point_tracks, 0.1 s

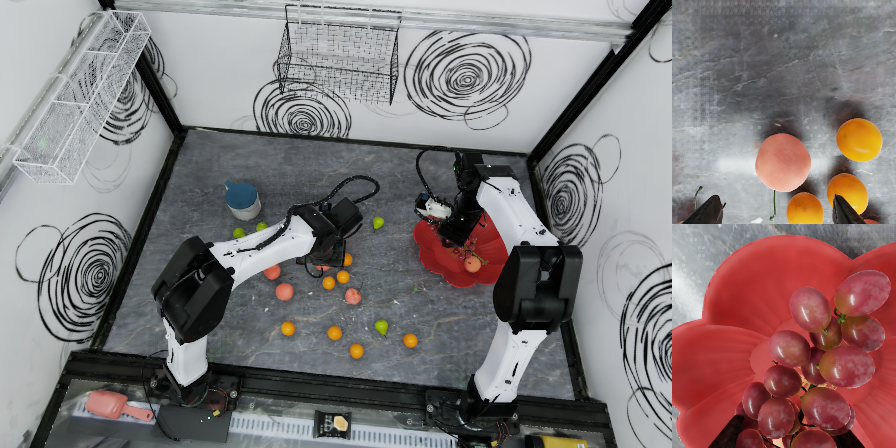R 292 31 903, -1 49 87, 58 -70 41, 45. L -35 83 891, -1 29 96, 100 9 -1, 64. Camera 896, 2 -48 -88
0: (466.9, 211.5, 0.799)
1: (445.4, 245.7, 0.890)
2: (456.9, 227.2, 0.916)
10: (320.8, 246.2, 0.776)
11: (338.8, 258.8, 0.890)
12: (305.5, 255.6, 0.891)

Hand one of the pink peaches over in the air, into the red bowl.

0: (468.0, 211.4, 0.798)
1: (447.8, 243.1, 0.892)
2: (456.3, 229.3, 0.912)
10: (321.3, 245.8, 0.777)
11: (339.5, 258.6, 0.891)
12: (306.6, 255.5, 0.893)
